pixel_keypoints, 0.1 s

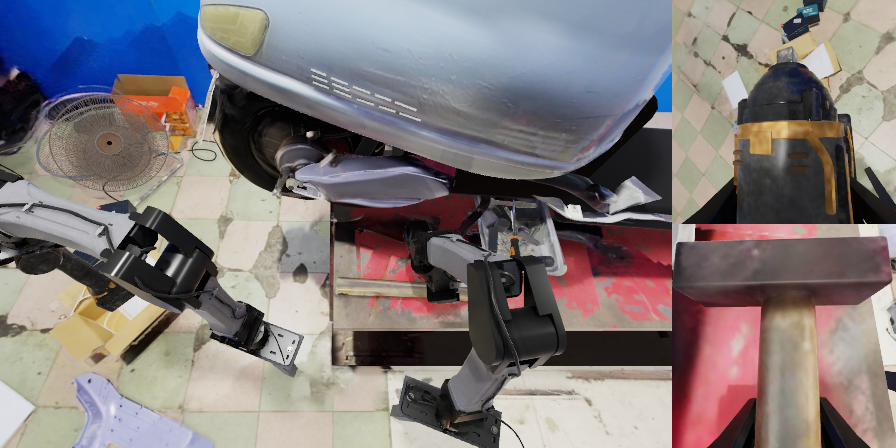R 291 173 814, 56 48 68, -9 85 -52, 44. L -573 42 614, -50 29 81, 75 -32 58, 65. Camera 812, 0 -51 -86

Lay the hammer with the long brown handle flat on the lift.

R598576490615596476615607505 L181505497212523477182535514
